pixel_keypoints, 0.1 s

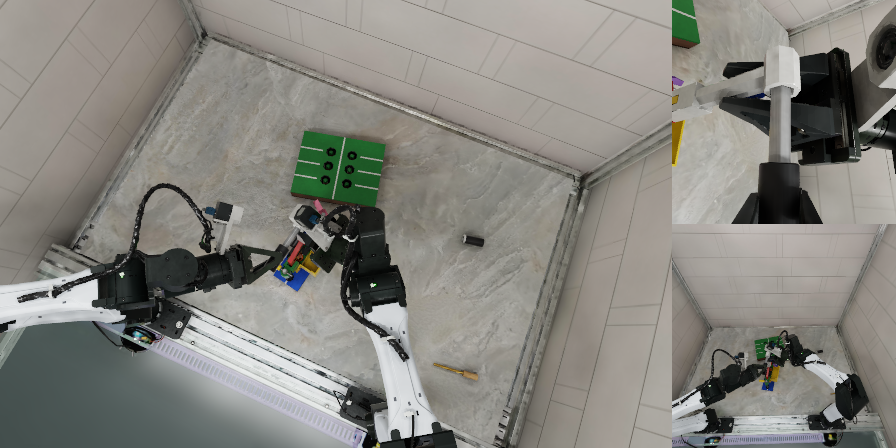R -64 10 806, -73 -34 59, -55 81 -22, 24. L -115 61 748, 89 -19 42, 44 4 -90, 21. Camera 1012, 0 -26 -97

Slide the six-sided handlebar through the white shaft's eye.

R512543501473498501462521502 L375571502442547516438545490
